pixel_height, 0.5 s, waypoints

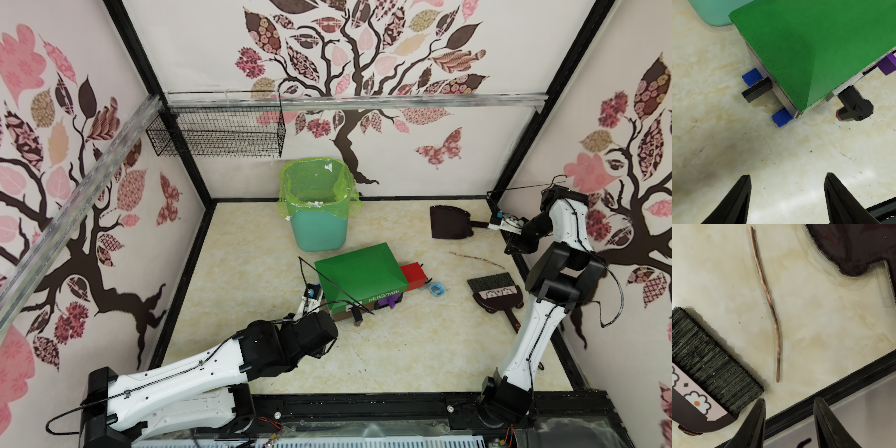R 544 792 568, -21 97 15, 50 -2 87, 36. L -64 724 286, 20 77 60, 95 -1 -30, 54. Camera 889, -1 76 64, 100 1 0

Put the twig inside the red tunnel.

R508249090498498502499 L313326166500500501501
